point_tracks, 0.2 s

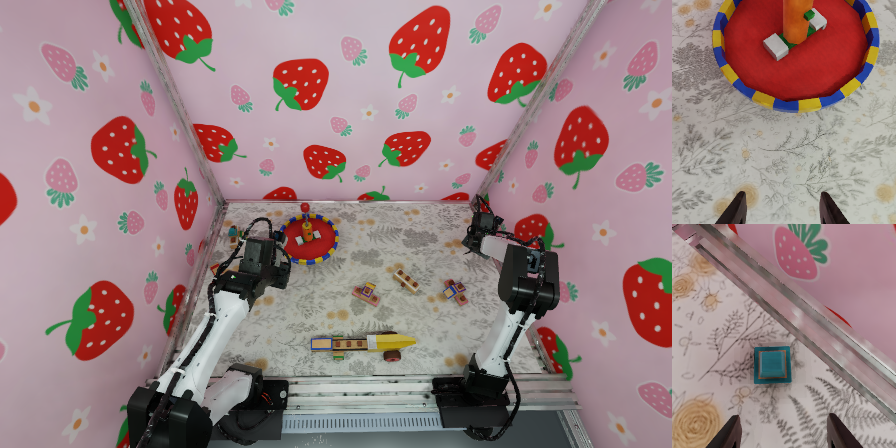R 549 80 1036, 51 11 85, 69 54 -48, 50. L -164 131 808, 15 1 99, 97 20 -15, 43. Camera 904, 2 -63 -78
0: (478.7, 243.6, 0.934)
1: (472.3, 239.9, 1.053)
2: (489.6, 250.6, 1.019)
10: (263.9, 275.8, 0.689)
11: (290.6, 270.8, 0.803)
12: (270.7, 266.0, 0.812)

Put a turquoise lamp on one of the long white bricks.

0: (477.8, 243.3, 0.949)
1: (470.2, 238.5, 1.069)
2: (487.5, 249.1, 1.038)
10: (263.9, 275.7, 0.689)
11: (290.7, 270.8, 0.803)
12: (270.6, 265.9, 0.812)
